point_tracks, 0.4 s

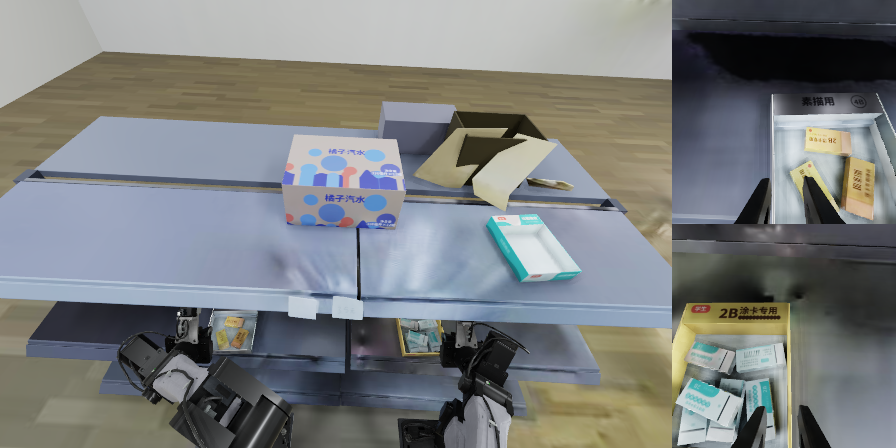R 305 303 788, -4 -15 99, 100 2 4, 23. L -345 280 767, 0 -18 98, 100 2 0, 23. Camera 844, 3 -68 -73
0: (470.7, 363.9, 0.670)
1: (441.0, 336.4, 0.787)
2: (456.7, 336.4, 0.789)
10: (180.6, 359.8, 0.649)
11: (212.8, 330.9, 0.767)
12: (196.2, 330.6, 0.767)

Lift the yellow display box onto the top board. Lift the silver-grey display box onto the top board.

0: (465.2, 354.3, 0.706)
1: (438.3, 328.8, 0.824)
2: (453.4, 329.0, 0.825)
10: (184.4, 351.8, 0.685)
11: (213.2, 325.2, 0.804)
12: (197.1, 325.2, 0.802)
